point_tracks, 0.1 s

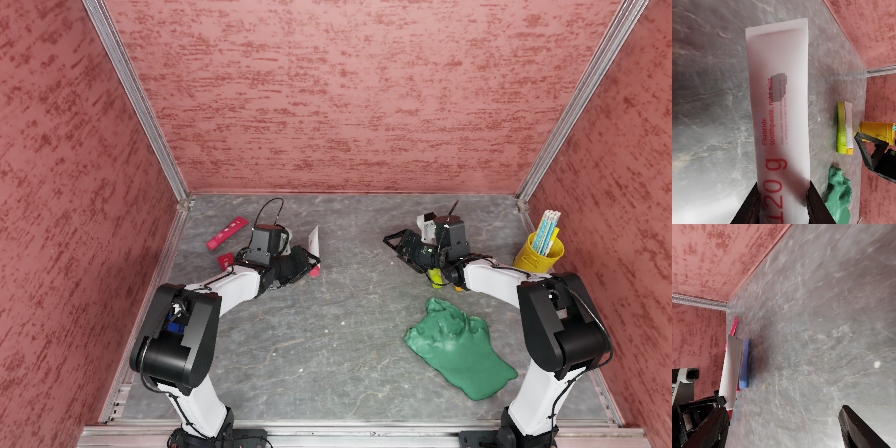R 157 65 955, -66 -10 75, 60 52 60, 74. L -62 105 944, 61 1 79, 66 -55 -50, 26. Camera 898, 1 -64 -77
0: (433.6, 255.6, 0.865)
1: (385.8, 239.6, 0.927)
2: (403.5, 256.5, 0.983)
10: (279.3, 267.5, 0.849)
11: (318.3, 259.2, 0.932)
12: (307.2, 267.9, 0.956)

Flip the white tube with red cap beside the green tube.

0: (421.6, 258.1, 0.871)
1: (374.5, 235.4, 0.909)
2: (384.9, 255.1, 0.976)
10: (288.6, 264.0, 0.837)
11: (329.8, 250.6, 0.906)
12: (326.5, 254.7, 0.920)
